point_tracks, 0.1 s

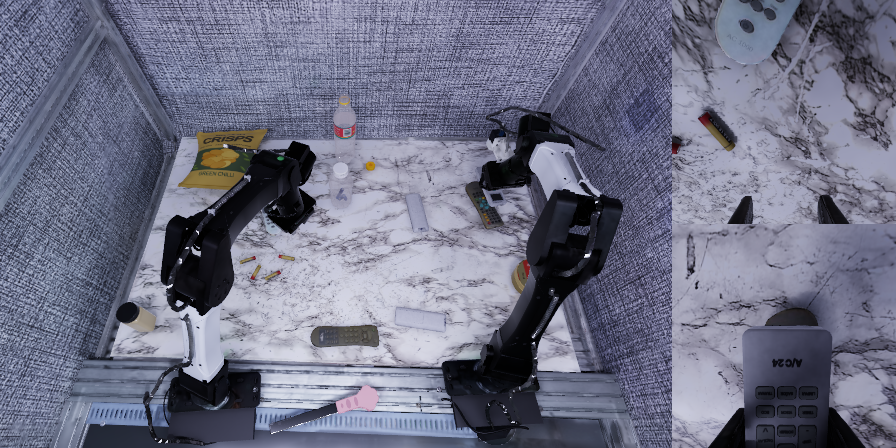R 413 -110 952, -7 17 98, 99 -11 9, 44. L -96 4 907, 8 46 88, 67 -68 29, 35. Camera 882, -3 -51 -86
0: (517.0, 168.0, 0.834)
1: (479.8, 183.9, 0.949)
2: (502.8, 181.4, 0.955)
10: (288.8, 200.9, 0.801)
11: (305.8, 218.2, 0.915)
12: (290.6, 232.9, 0.899)

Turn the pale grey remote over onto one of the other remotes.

0: (511.3, 177.1, 0.870)
1: (480.7, 194.3, 0.985)
2: (498.2, 191.3, 0.988)
10: (286.9, 204.2, 0.809)
11: (301.5, 223.7, 0.921)
12: (286.2, 237.6, 0.902)
